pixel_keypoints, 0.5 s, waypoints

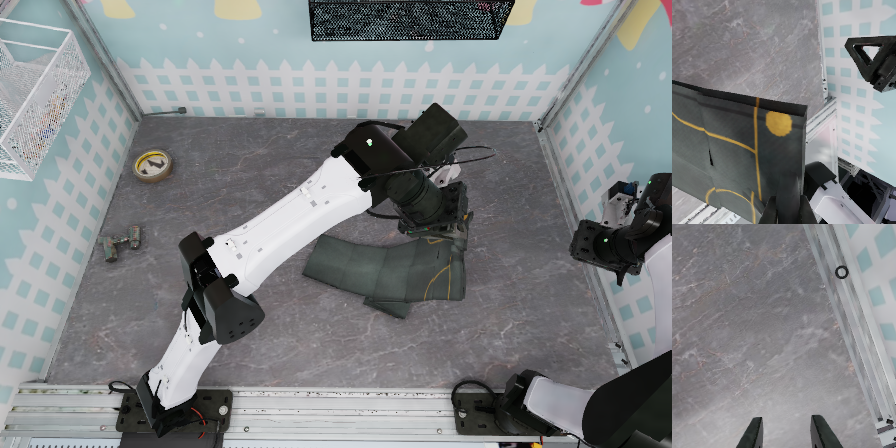R 461 48 701, 12 13 98, 94 31 -16, 31. L 195 15 605, 67 46 58, 70 -15 -69, 12. Camera 781, 1 -50 -87

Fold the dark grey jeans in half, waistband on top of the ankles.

R786532500729531501762546499 L602385316693427242682438244
